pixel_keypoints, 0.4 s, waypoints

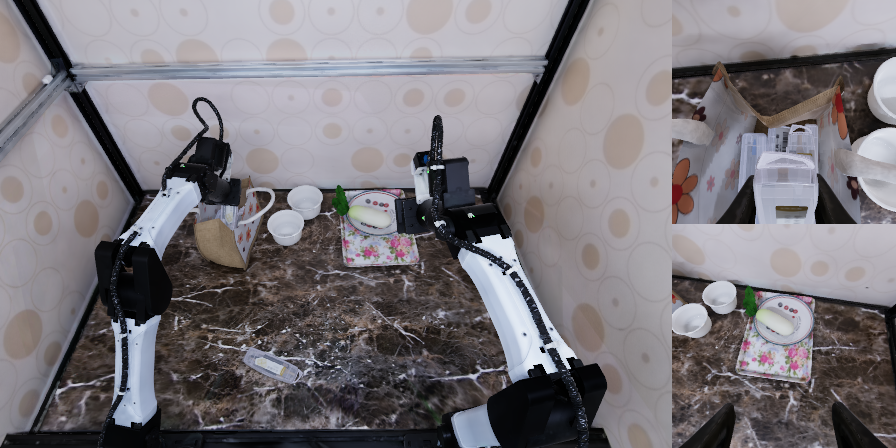R 165 -31 786, -12 -14 98, 98 -15 10, 71. L -286 -76 1014, 1 8 100, 100 6 -1, 38. Camera 882, 0 -65 -76

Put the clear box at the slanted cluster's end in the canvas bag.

R601488500557483500601473500 L377437483400445485386443485
